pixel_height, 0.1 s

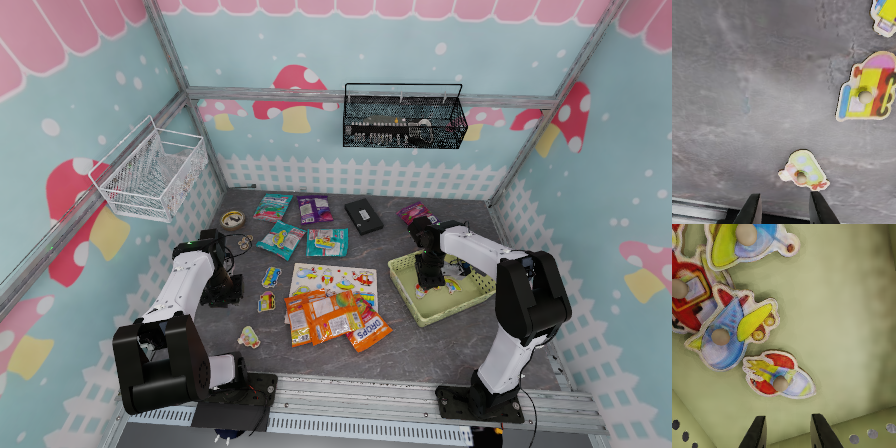R 287 772 407, 11 99 -2, 0 -2 -100, 28. L -281 732 322, 1 100 -1, 98 0 20, 29. Camera 833, 1 77 64, 100 -1 0

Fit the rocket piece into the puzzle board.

R424285041493501499499 L232303101500500500499
